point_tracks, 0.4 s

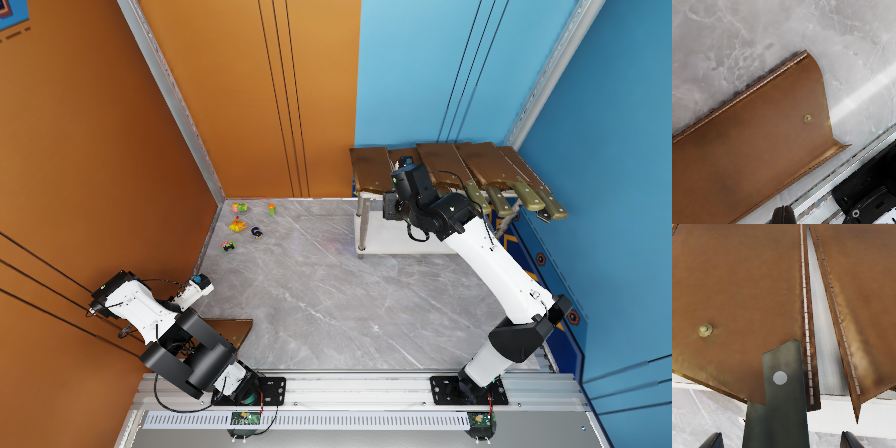R 164 -64 744, -6 -24 97, 100 -6 5, 59. L -373 268 750, 33 47 82, 80 32 -50, 0. Camera 891, -1 -64 -77
0: (410.9, 208.6, 0.628)
1: (382.1, 201.3, 0.742)
2: (410.9, 199.5, 0.746)
10: (161.7, 313.5, 0.652)
11: (201.1, 324.2, 0.745)
12: (197.1, 320.5, 0.755)

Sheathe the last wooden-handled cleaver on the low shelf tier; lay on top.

0: (430.9, 219.0, 0.553)
1: (396.5, 209.6, 0.669)
2: (429.2, 207.2, 0.670)
10: (161.8, 313.5, 0.652)
11: (201.2, 324.2, 0.745)
12: (197.1, 320.5, 0.755)
